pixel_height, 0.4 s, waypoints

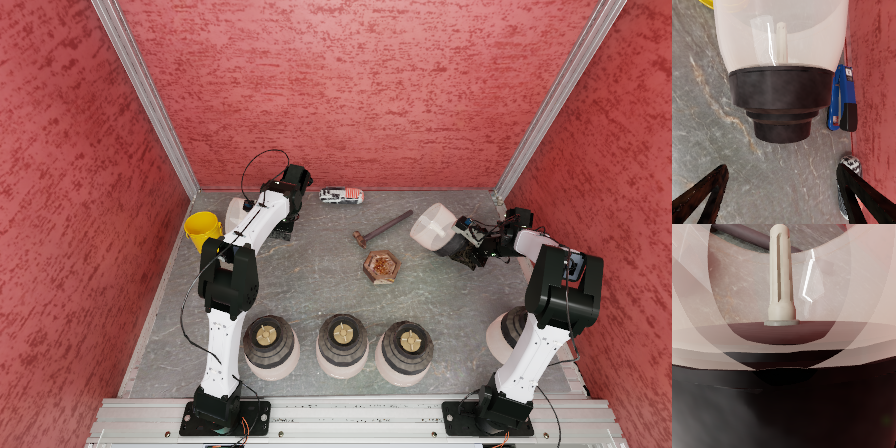R 391 826 568, -51 73 45, 56 -11 82, 77. L -162 761 623, -29 86 43, 15 -40 90, 94. Camera 882, 1 78 62, 100 -1 0

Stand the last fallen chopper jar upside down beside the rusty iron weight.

R459242076507498501481 L280220121500500500501
